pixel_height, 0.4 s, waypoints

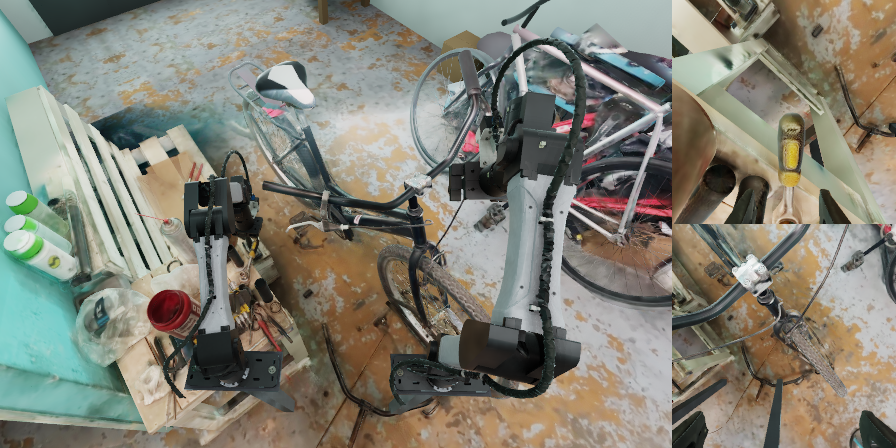R 256 548 417, 1 89 47, 100 0 -3, 93. L -318 1039 600, -4 100 -2, 99 3 -14, 40. Camera 1111, -2 85 53, 100 3 0

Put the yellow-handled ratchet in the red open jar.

R477189564 L255246011501501501499
